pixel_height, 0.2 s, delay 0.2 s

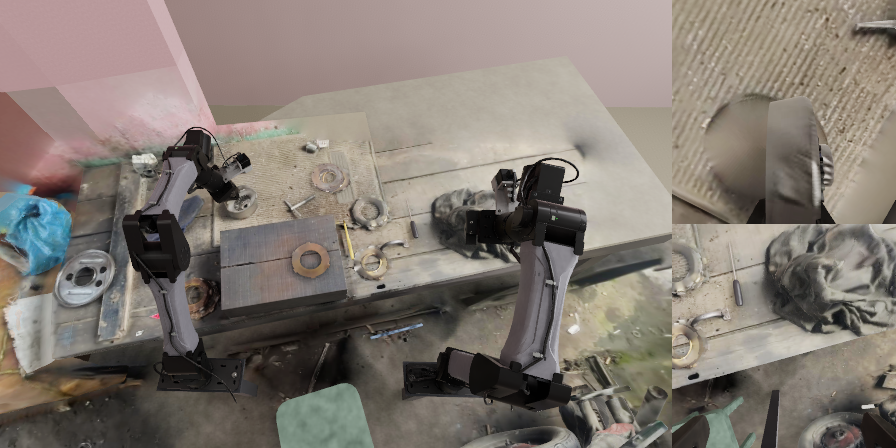R 322 676 359, 3 90 44, 100 0 -6, 92. L -319 884 595, 28 93 22, 62 -1 -78, 23. Camera 976, -1 87 48, 100 1 0

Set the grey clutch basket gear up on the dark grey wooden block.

L231181142511501497477
